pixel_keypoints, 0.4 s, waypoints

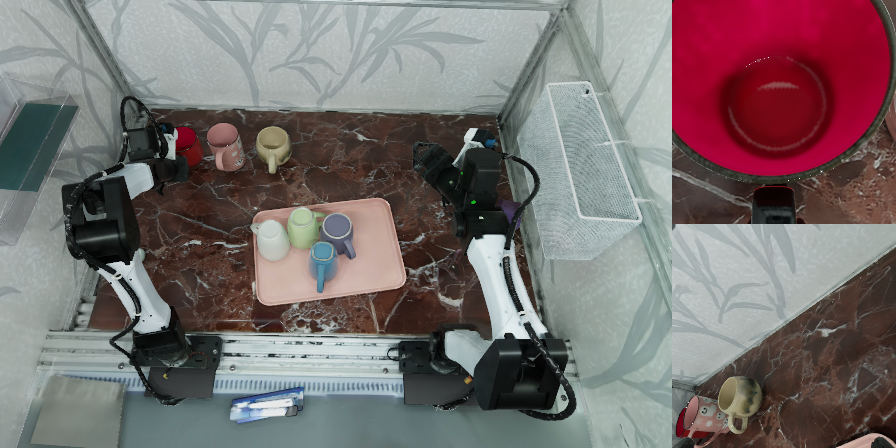R 199 -143 876, -29 -60 74, 68 41 60, 77. L -433 -157 1121, 1 -20 98, 100 2 0, 14. Camera 989, 2 -46 -89

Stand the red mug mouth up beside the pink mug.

R620446501580385503602417498 L326419502347416502340415502
